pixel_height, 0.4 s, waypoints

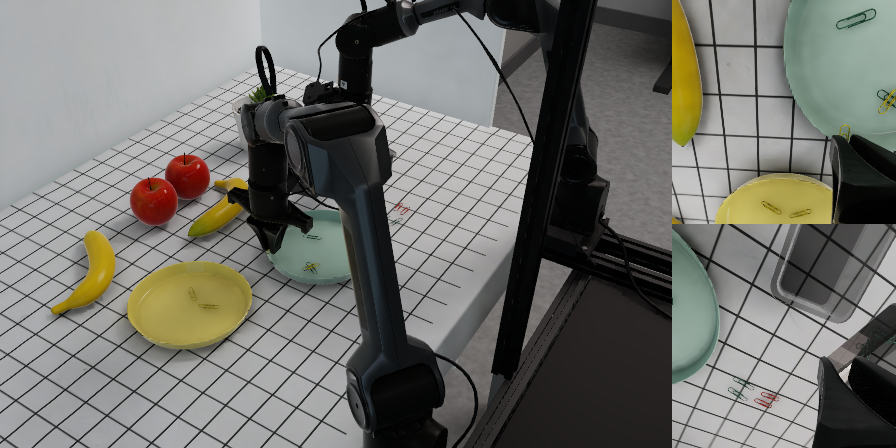R 30 695 1169, -6 100 2, 8 -1 100, 20. L -96 725 933, 1 100 8, 86 3 -52, 7. Camera 776, 0 59 81, 100 -1 0

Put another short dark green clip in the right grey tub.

R325193063498513501501 L215282057499508508493
